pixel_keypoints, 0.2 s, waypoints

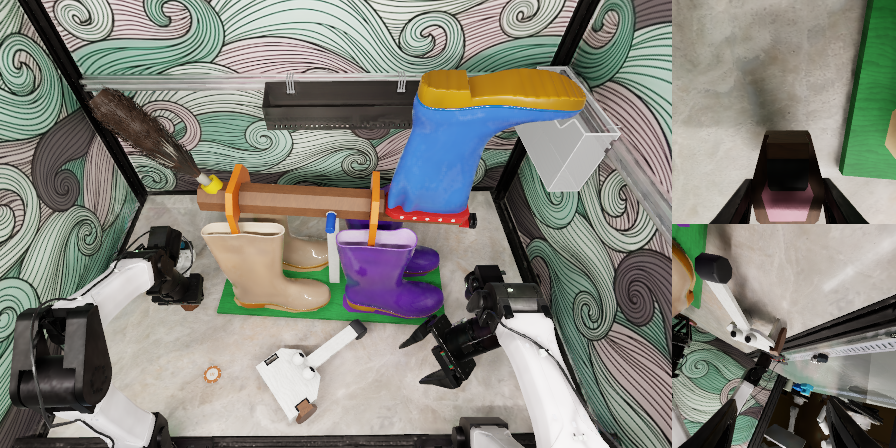R 146 254 704, -66 52 54, 50 84 -21, 66. L -357 179 935, 1 42 91, 100 -2 0, 50. Camera 888, -1 -64 -77

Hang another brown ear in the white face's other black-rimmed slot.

R634670500565672501593739499 L336587498368607499343608499
